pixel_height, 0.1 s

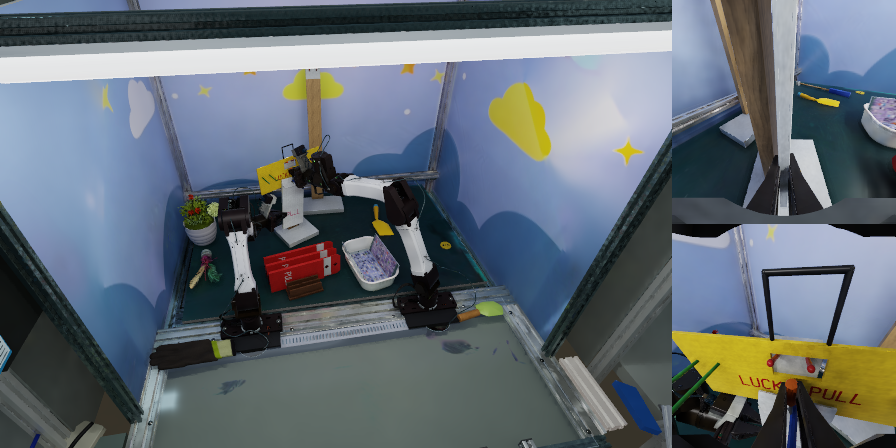R -168 735 1252, -72 17 67, 68 0 73, 12. L -216 928 1230, 79 11 60, 61 1 -80, 9. Camera 1051, 0 62 78, 100 0 0

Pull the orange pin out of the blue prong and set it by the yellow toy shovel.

R291167328502501502488 L282214127501499501491
